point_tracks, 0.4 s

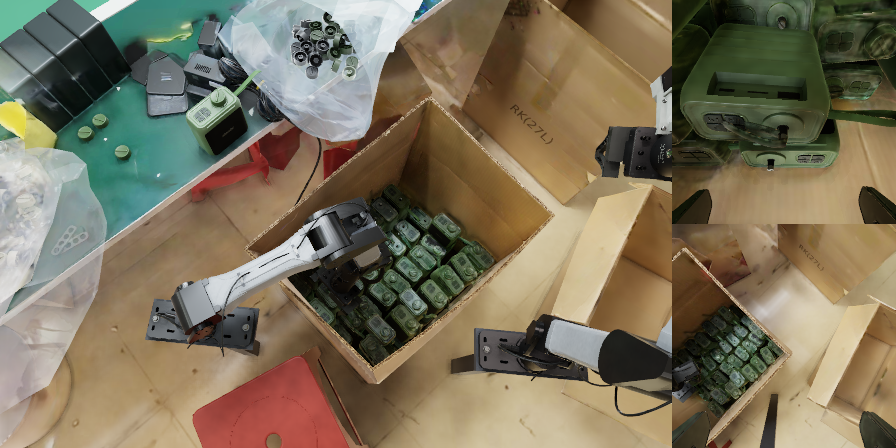R 440 -101 685, 6 -14 99, 100 7 -5, 92. L -18 204 1248, -33 58 74, 69 68 -23, 91. Camera 1487, 0 -34 -94
0: (689.9, 155.0, 0.567)
1: (594.7, 152.9, 0.688)
2: (672.7, 158.0, 0.683)
10: (344.4, 277.5, 1.159)
11: (343.6, 314.7, 1.235)
12: (315.1, 284.9, 1.261)

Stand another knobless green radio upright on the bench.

0: (690.0, 155.0, 0.567)
1: (594.8, 152.8, 0.688)
2: (672.7, 157.8, 0.683)
10: (343.7, 278.4, 1.166)
11: (343.2, 315.8, 1.241)
12: (314.5, 286.1, 1.267)
